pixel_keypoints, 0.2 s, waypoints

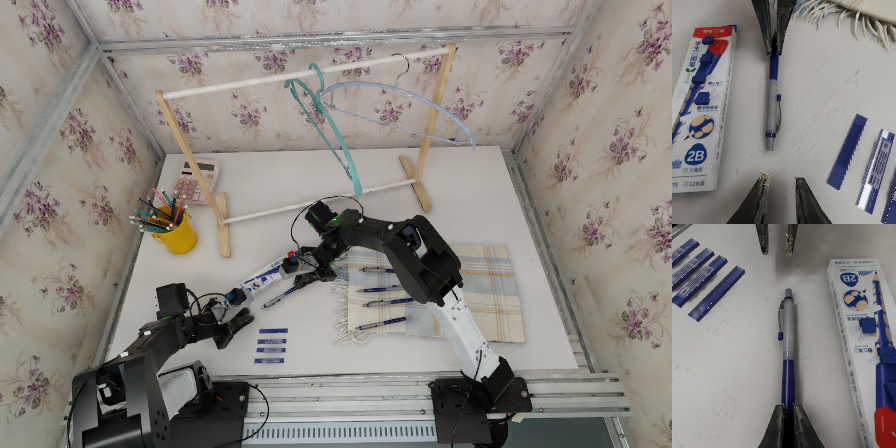R -95 156 978, -62 71 35, -54 -70 46, 8. L -216 224 922, 67 -3 74, 54 70 -47, 20. Camera 923, -2 -54 -84

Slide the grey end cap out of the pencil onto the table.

R492547505467598509464589506 L369651506419646503410623507
